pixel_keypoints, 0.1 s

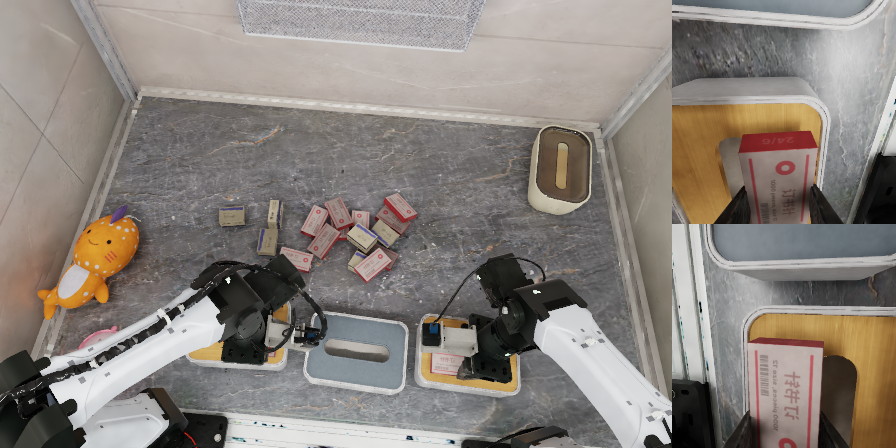R 218 242 817, -31 57 76, 12 -77 63, 40. L -142 205 816, -4 44 90, -5 90 -44, 37. Camera 917, 2 -45 -89

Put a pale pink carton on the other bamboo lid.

R666667499627740493624679505 L409651502416708498421645506
